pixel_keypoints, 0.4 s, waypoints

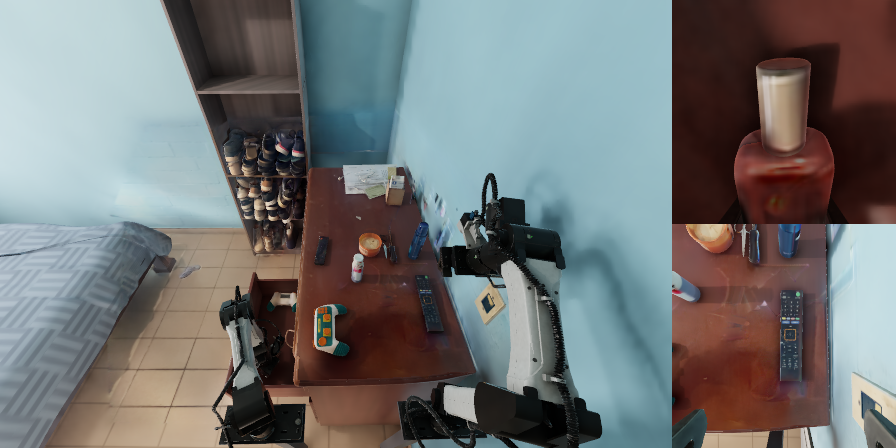R 311 106 642, -1 30 95, 100 2 1, 94. L -296 632 1131, 1 71 71, 88 34 -34, 39. Camera 839, 0 -70 -72

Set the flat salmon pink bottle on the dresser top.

R650550500 L426694477436712481427703477
